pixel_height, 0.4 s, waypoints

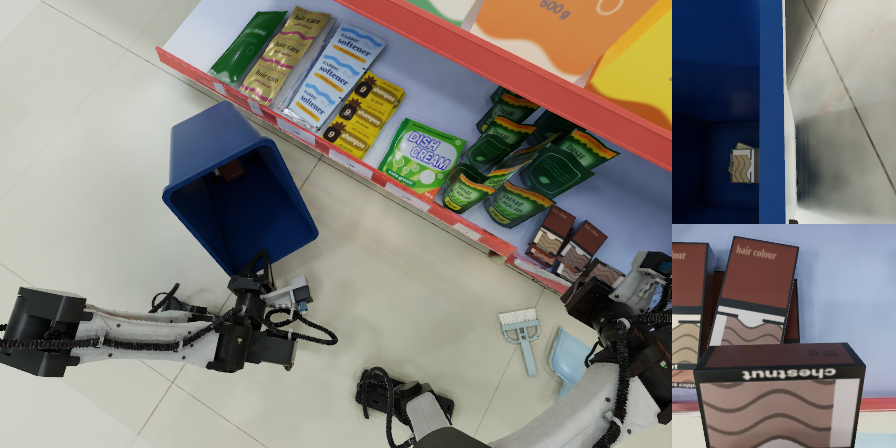R 445 653 37, 33 81 49, 84 -1 -54, 45. L -145 746 109, 14 28 95, 16 94 -30, 7. Camera 861, 0 97 23, 100 0 0

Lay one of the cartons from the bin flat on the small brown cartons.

R600292212501500502455 L264256115500500500493
